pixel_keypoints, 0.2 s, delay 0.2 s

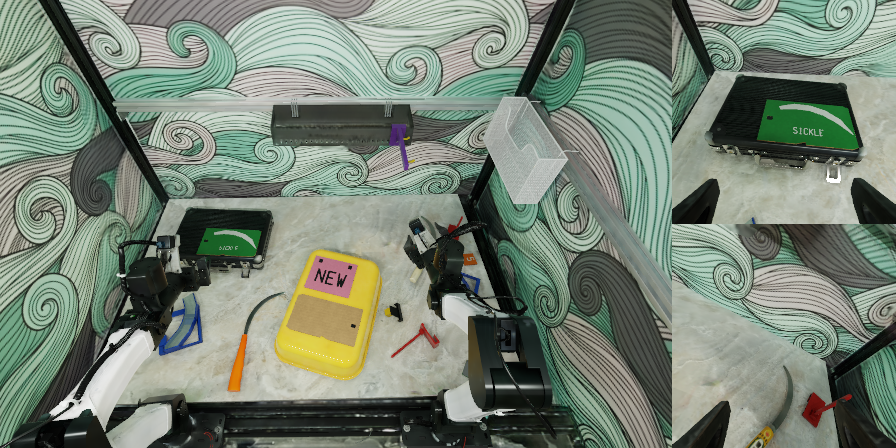R 245 25 920, -6 -60 80, 85 -45 -28, 73. L -382 98 859, -3 -42 91, 100 -4 1, 91. Camera 908, 0 -64 -77

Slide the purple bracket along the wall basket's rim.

R606520434581486442600452411 L324593445369550452325551452
